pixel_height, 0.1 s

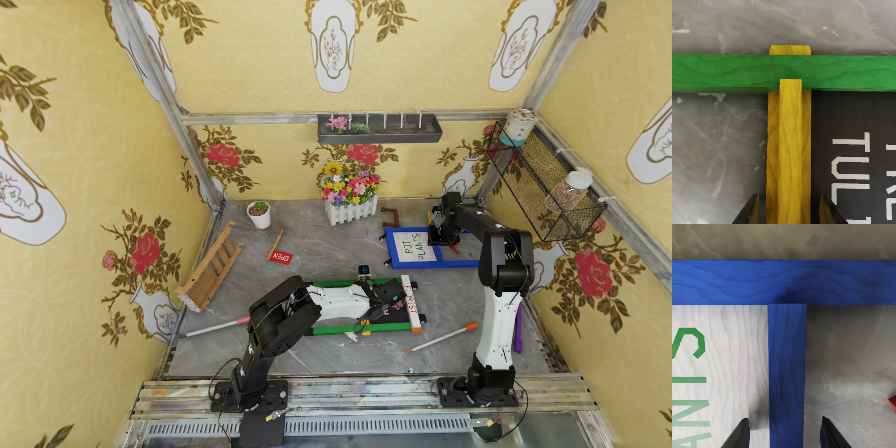R 360 850 627, -7 97 25, 100 6 4, 41. L 77 857 398, -3 86 50, 100 0 6, 36. Camera 889, -1 76 65, 100 1 0

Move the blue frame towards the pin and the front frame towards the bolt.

R435244037499500499499 L363302031500500500499
